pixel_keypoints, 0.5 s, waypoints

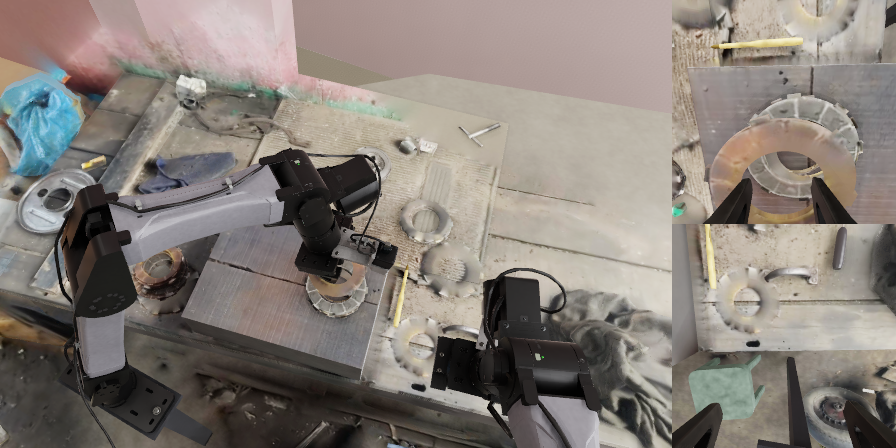R 202 216 672, 6 32 95, 97 21 -13, 91. L -2 71 791, 20 53 83, -30 84 -46, 46. Camera 861, 0 -52 -85

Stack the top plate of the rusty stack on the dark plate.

R661721500599708500680738500 L488522517493611505509546519
